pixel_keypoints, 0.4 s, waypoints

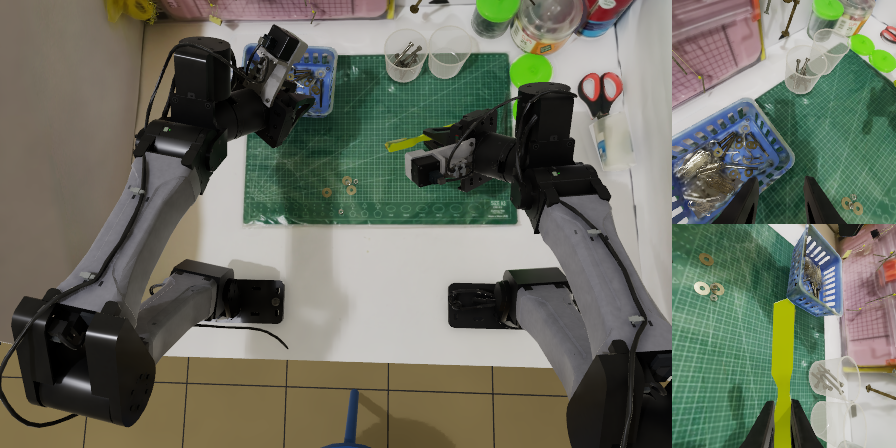R 142 -127 767, -63 -33 71, -10 -87 -49, 13. L -54 -187 756, 62 -38 69, 71 64 -28, 35. Camera 844, -6 -17 -98

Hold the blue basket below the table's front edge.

R670408499611406516611386530 L407334504466345537443298519
